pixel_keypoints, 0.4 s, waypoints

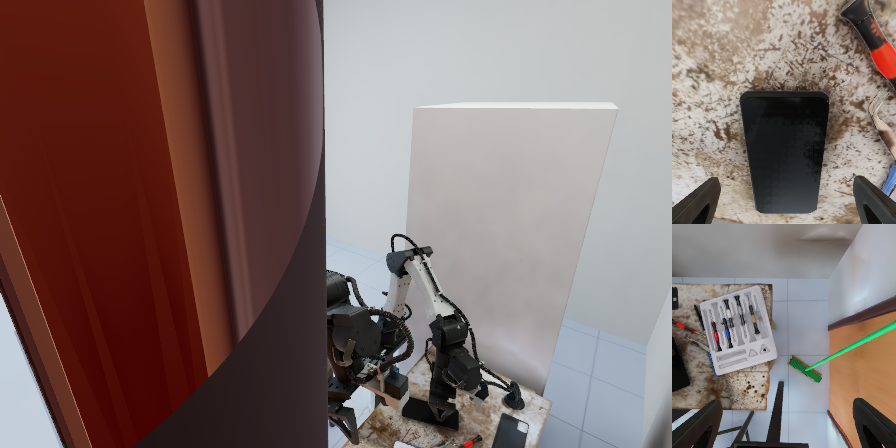R 61 350 619, 38 92 3, -64 29 -72, 94. L 297 506 970, 2 94 35, -31 33 -89, 94. Camera 874, 0 -93 -36

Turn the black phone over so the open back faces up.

L607717503600790507603742505
